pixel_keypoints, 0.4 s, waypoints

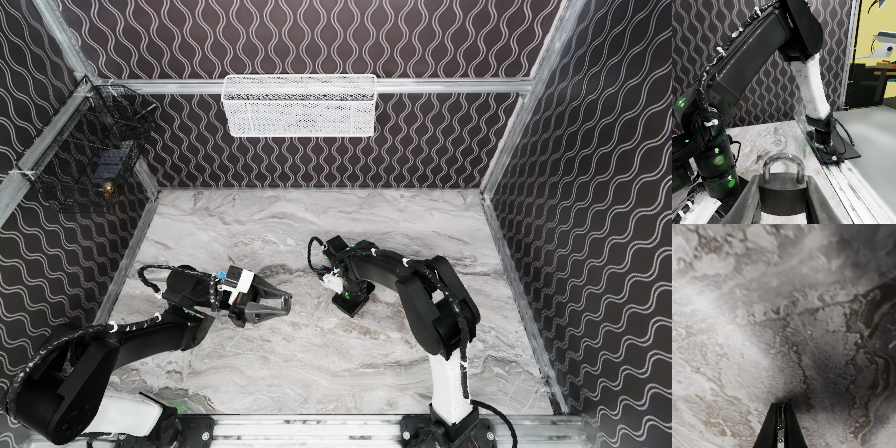R 45 227 946, 1 63 78, 65 -59 48, 5. L -107 160 702, 98 10 -16, -17 80 -57, 32. Camera 892, 0 -63 -78

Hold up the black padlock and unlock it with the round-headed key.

R518594497515630499518623495 L391607500445627513448612487
